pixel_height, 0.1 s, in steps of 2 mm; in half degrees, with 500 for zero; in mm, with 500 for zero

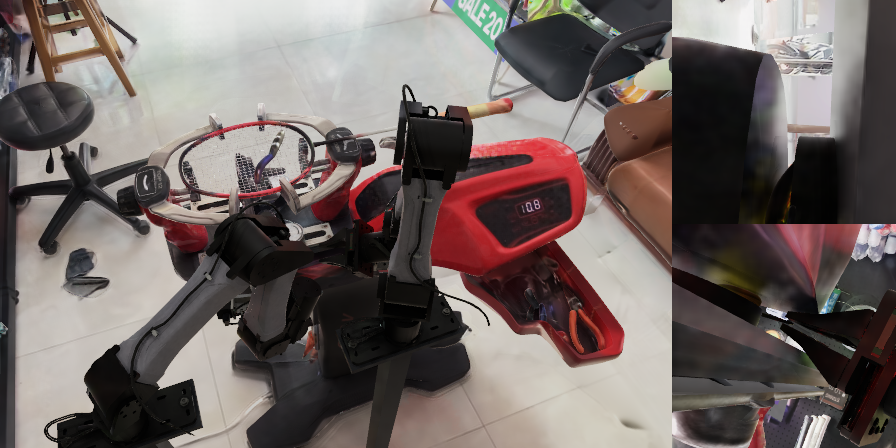R -20 839 611, -87 45 21, -4 36 -93, 28. L -170 911 632, -47 12 88, -4 -99 11, 8. Camera 1752, 0 77 63, 100 0 0

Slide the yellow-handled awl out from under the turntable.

R326253457500500500499 L259270421499503502499
